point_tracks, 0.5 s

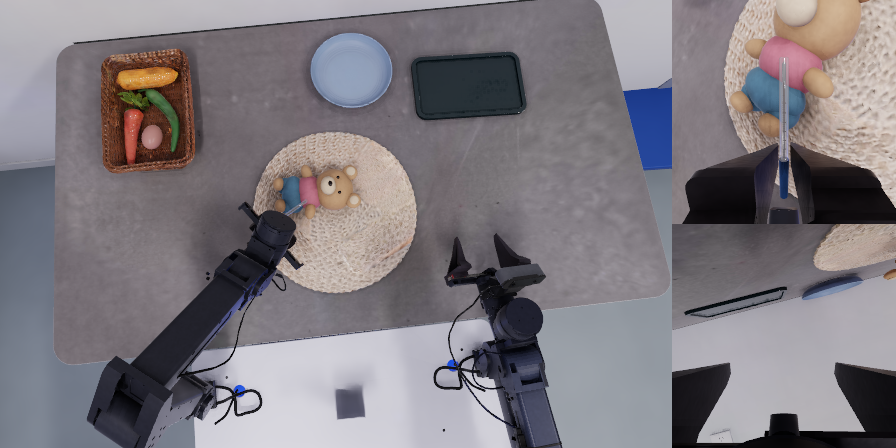R 282 35 897, -19 -89 41, -96 7 -28, 88. L -120 -7 949, 6 -40 91, 60 74 29, 7. Camera 1012, 1 -20 -98
0: (497.0, 299.2, 0.848)
1: (499.9, 239.3, 0.912)
2: (453.1, 243.9, 0.881)
10: (268.1, 246.3, 0.840)
11: (283.5, 225.6, 0.953)
12: (275.2, 216.1, 0.945)

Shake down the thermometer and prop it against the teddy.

0: (497.0, 299.2, 0.848)
1: (499.8, 239.3, 0.912)
2: (453.1, 243.9, 0.881)
10: (270.7, 242.5, 0.854)
11: (286.3, 225.5, 0.968)
12: (280.1, 218.7, 0.965)
